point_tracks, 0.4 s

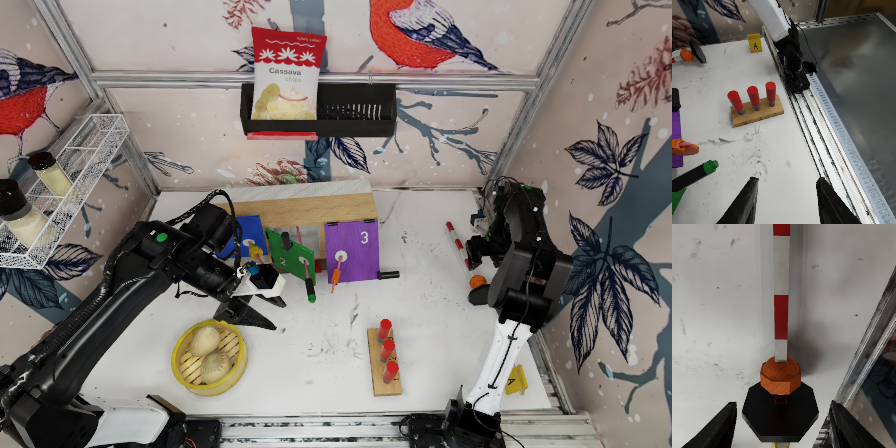R 398 110 930, 0 70 72, 99 -8 8, 65. L -111 162 625, 76 57 31, -28 72 -64, 39. Camera 883, 2 -63 -77
0: (499.4, 235.0, 0.844)
1: (469.2, 266.7, 0.927)
2: (499.6, 263.8, 0.933)
10: (216.4, 279.6, 0.587)
11: (267.6, 329.3, 0.606)
12: (280.5, 300.2, 0.643)

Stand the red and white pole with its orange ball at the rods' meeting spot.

0: (497.0, 237.8, 0.855)
1: (468.3, 271.6, 0.931)
2: (498.7, 269.1, 0.937)
10: (214.7, 279.5, 0.585)
11: (267.1, 330.0, 0.595)
12: (281.8, 299.7, 0.631)
